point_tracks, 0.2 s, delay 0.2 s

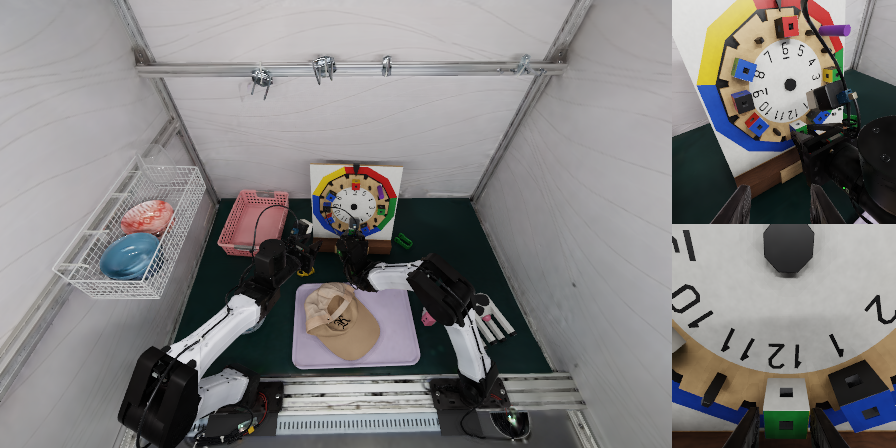R 57 32 973, 3 -59 81, 100 4 -1, 35. L -66 48 795, 52 -48 70, 84 44 -32, 36. Camera 881, 0 -64 -77
0: (352.5, 255.8, 0.876)
1: (344.4, 232.5, 0.973)
2: (359.7, 233.2, 0.973)
10: (286.8, 264.6, 0.710)
11: (321.2, 244.8, 0.786)
12: (305.8, 236.1, 0.804)

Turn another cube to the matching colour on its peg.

0: (352.2, 254.5, 0.881)
1: (344.5, 231.5, 0.978)
2: (359.7, 232.3, 0.977)
10: (286.8, 264.6, 0.710)
11: (321.1, 244.7, 0.786)
12: (305.9, 236.2, 0.804)
